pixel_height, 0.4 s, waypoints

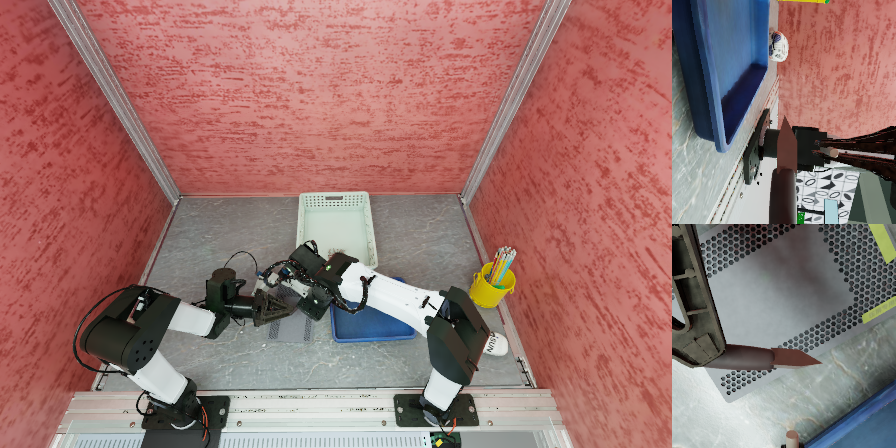R -61 764 357, -25 95 17, 52 -2 86, 4. L -126 785 350, 99 13 -4, 14 -99 2, 9. Camera 888, 0 77 64, 100 0 0

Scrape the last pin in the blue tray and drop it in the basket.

R311305121499508503496 L289311103500501500491
